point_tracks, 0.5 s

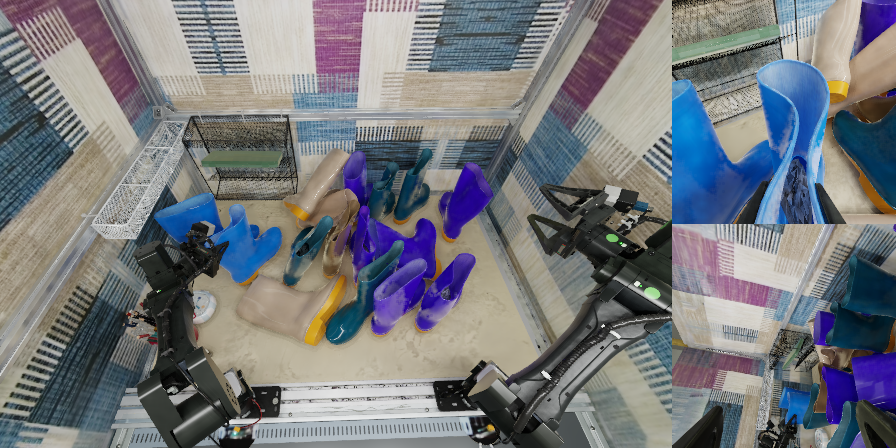R 388 -34 533, -47 -64 61, 30 54 79, 91. L -319 50 783, 37 -51 78, 89 42 -15, 28. Camera 876, 0 -63 -77
0: (609.2, 250.0, 0.460)
1: (550.7, 186.9, 0.489)
2: (534.4, 221.7, 0.577)
10: (186.6, 269.7, 0.690)
11: (227.8, 246.0, 0.780)
12: (213.2, 238.4, 0.787)

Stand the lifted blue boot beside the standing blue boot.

0: (605.3, 252.7, 0.474)
1: (550.3, 189.7, 0.508)
2: (531.8, 227.6, 0.593)
10: (188.5, 271.8, 0.689)
11: (225.5, 245.4, 0.780)
12: (219.4, 242.2, 0.783)
